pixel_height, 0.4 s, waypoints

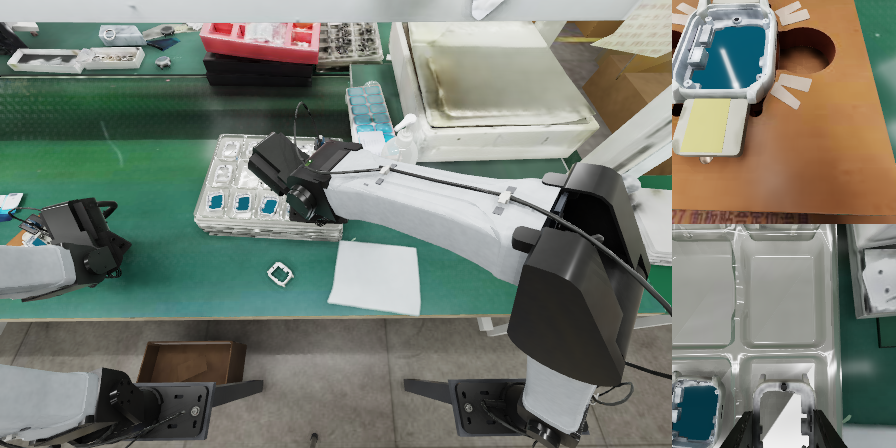R -24 476 293, 4 87 48, 100 -1 -5, 36. L -512 551 215, -69 66 29, 40 2 92, 8. Camera 565, 0 88 47, 100 0 0

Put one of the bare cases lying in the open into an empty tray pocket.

R324206088500500500497 L094255017501499501492
